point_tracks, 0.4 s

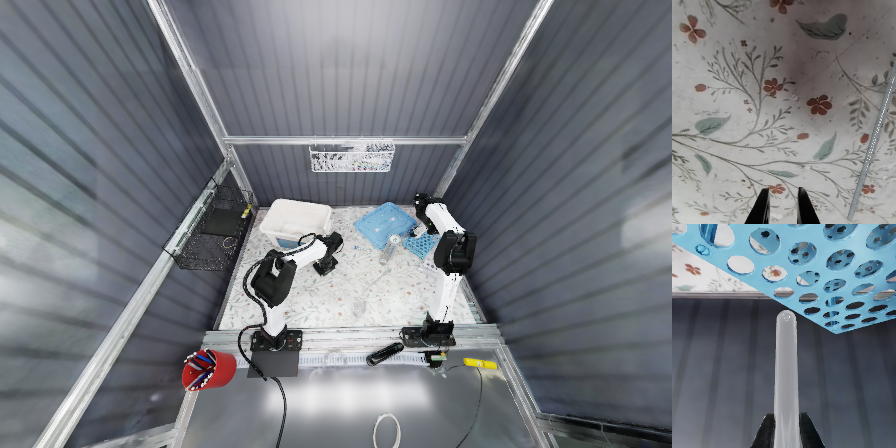R 509 36 931, 69 44 57, -3 -77 63, 15. L -47 233 903, 0 63 78, 78 -49 39, 16. Camera 902, 0 -63 -77
0: (428.8, 220.2, 0.862)
1: (440.0, 234.0, 0.920)
2: (437.4, 228.4, 0.942)
10: (325.1, 260.5, 0.810)
11: (329.2, 270.3, 0.910)
12: (323.3, 274.6, 0.896)

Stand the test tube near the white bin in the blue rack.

0: (428.9, 220.2, 0.863)
1: (439.8, 233.6, 0.922)
2: (437.6, 228.9, 0.941)
10: (336.5, 258.8, 0.797)
11: (338.1, 269.5, 0.896)
12: (332.1, 273.9, 0.880)
